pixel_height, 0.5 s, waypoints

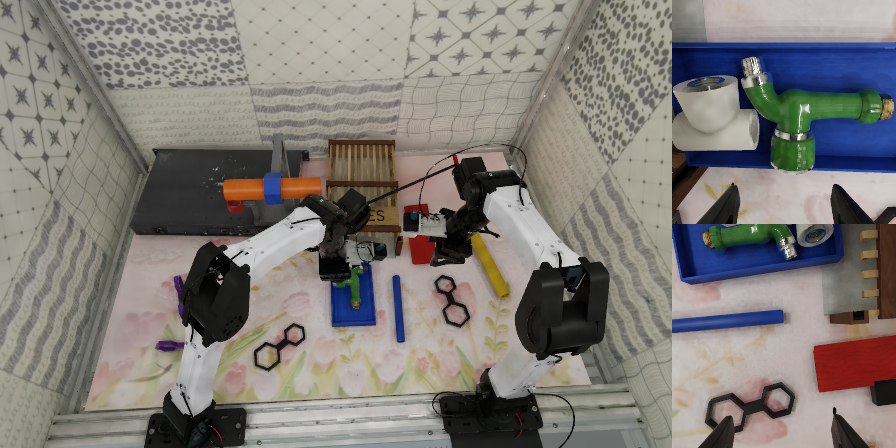R 205 780 460, -34 94 3, 10 1 99, 61. L -12 849 453, 9 99 8, 4 7 -100, 57. Camera 928, -2 82 57, 100 2 0

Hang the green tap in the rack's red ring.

R436252149499501499501 L338270077499501501499
